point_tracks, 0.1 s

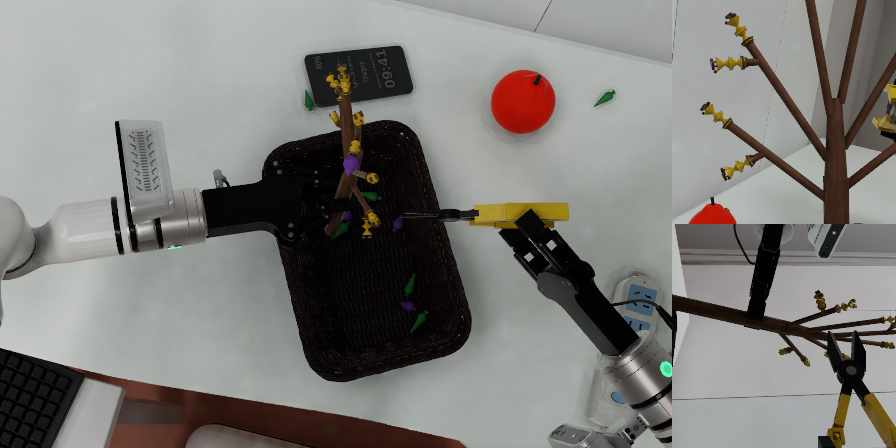R 174 8 733, -63 -77 11, 5 -17 -98, 49. L 0 -29 816, 97 -14 22, 22 90 -37, 15. Camera 1005, 0 -24 -97
0: (610.2, 333.7, 0.720)
1: (513.7, 238.1, 0.767)
2: (534.6, 225.9, 0.699)
10: (219.5, 211.9, 0.789)
11: (339.3, 211.2, 0.809)
12: (332.0, 181.2, 0.822)

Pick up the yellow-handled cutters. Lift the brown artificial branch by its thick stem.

0: (623.8, 317.2, 0.695)
1: (525.2, 219.2, 0.745)
2: (546.2, 202.5, 0.680)
10: (217.6, 210.0, 0.789)
11: (335.4, 199.2, 0.813)
12: (330.7, 181.7, 0.820)
